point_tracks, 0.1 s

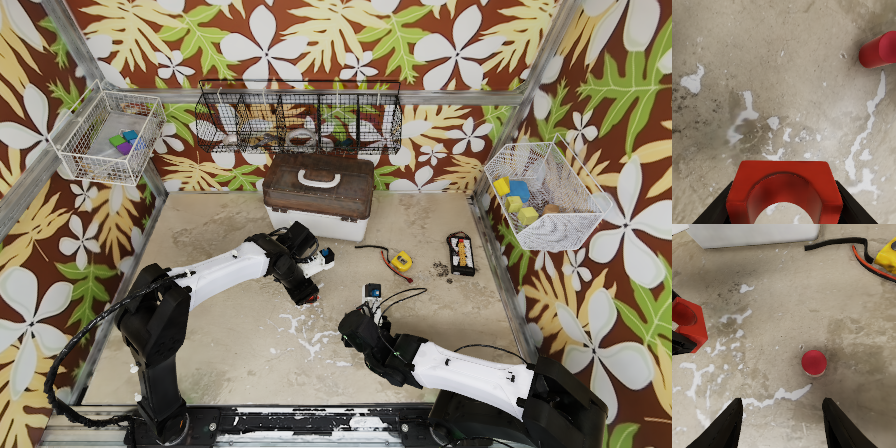R 55 234 833, -19 -16 97, 97 11 21, 58. L -78 179 896, 29 53 80, 52 61 -60, 60. Camera 898, 0 -62 -78
0: (372.5, 341.9, 0.716)
1: (342.9, 317.1, 0.824)
2: (372.9, 318.6, 0.841)
10: (288.6, 272.2, 0.800)
11: (314.1, 301.8, 0.872)
12: (300.0, 280.1, 0.920)

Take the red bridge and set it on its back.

0: (369.3, 345.6, 0.726)
1: (347.6, 314.1, 0.838)
2: (377.9, 317.8, 0.845)
10: (291.1, 275.0, 0.806)
11: (306.3, 301.2, 0.890)
12: (298.4, 290.6, 0.912)
